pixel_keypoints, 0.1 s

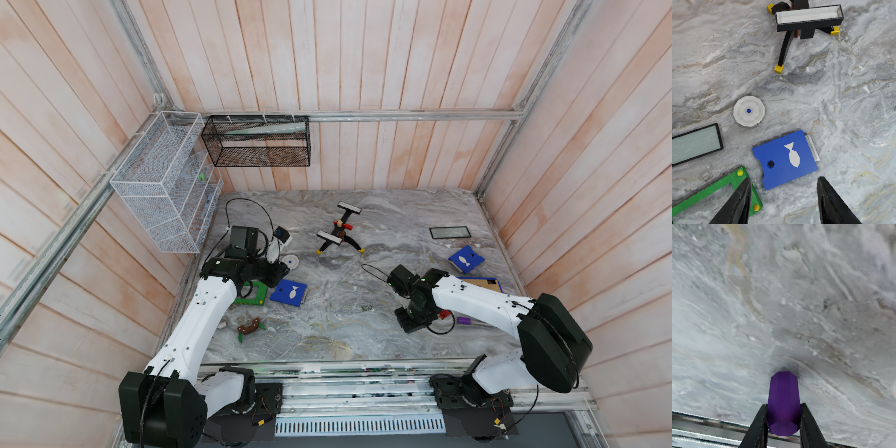R 222 303 835, 2 65 76, 93 -28 22, 22. L -160 123 806, 35 11 93, 83 43 -36, 47. Camera 880, 0 -63 -78

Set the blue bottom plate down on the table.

R582626502570655504578649500 L419566500454573498435554502
